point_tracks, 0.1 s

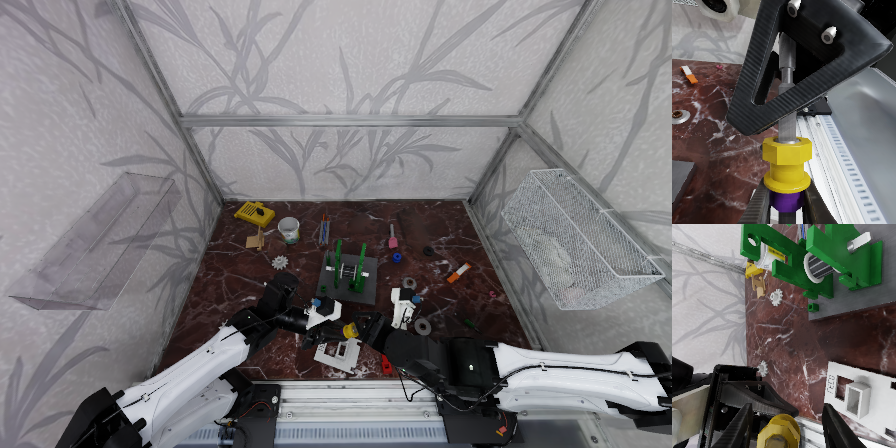R 65 230 576, -58 -15 80, 60 58 55, 50. L 16 263 586, 94 32 12, -12 66 -74, 22. Camera 800, 0 -64 -77
0: (403.8, 349.0, 0.480)
1: (354.9, 315.1, 0.556)
2: (370.9, 325.6, 0.595)
10: (295.1, 319.3, 0.571)
11: (341.9, 341.4, 0.570)
12: (343.6, 324.2, 0.601)

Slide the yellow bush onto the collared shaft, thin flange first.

0: (424.0, 342.0, 0.462)
1: (368.9, 306.1, 0.538)
2: (391.3, 320.6, 0.586)
10: (293.3, 321.1, 0.583)
11: (338.8, 338.2, 0.598)
12: (339.0, 326.3, 0.622)
